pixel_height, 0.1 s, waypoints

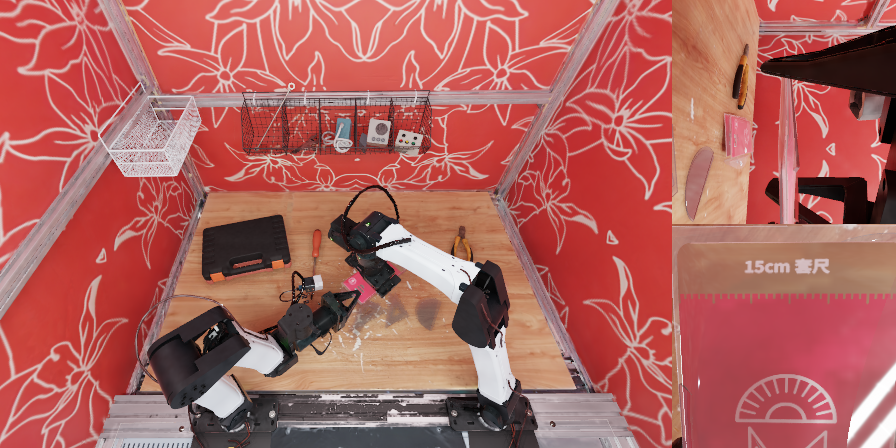R 95 741 426, 16 97 16, 64 2 -77, 93. L 43 736 372, 77 8 63, 7 -100 4, 8. Camera 875, -1 77 64, 100 1 0

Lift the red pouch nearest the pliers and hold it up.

R375274153499500501501 L354299124498499507492
